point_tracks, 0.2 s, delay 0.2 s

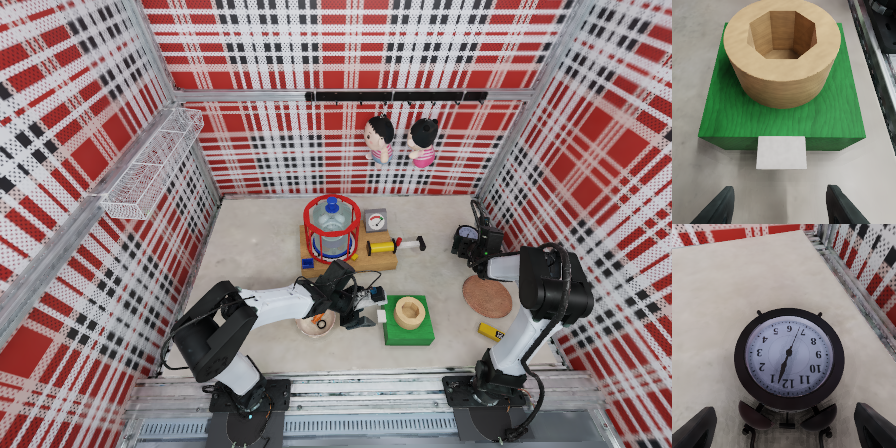R 483 69 985, 22 -23 95, 97 18 -18, 89. L 99 258 786, 76 43 49, 0 75 -66, 60. Camera 837, 1 -66 -75
0: (479.1, 254.4, 0.872)
1: (454.1, 240.1, 0.995)
2: (486.1, 246.1, 0.975)
10: (339.2, 301.3, 0.727)
11: (371.7, 327.4, 0.760)
12: (369.4, 300.5, 0.812)

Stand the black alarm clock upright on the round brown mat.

0: (477.5, 255.6, 0.880)
1: (454.4, 238.9, 1.002)
2: (486.3, 246.3, 0.980)
10: (339.2, 301.4, 0.727)
11: (371.7, 327.4, 0.760)
12: (369.4, 300.5, 0.812)
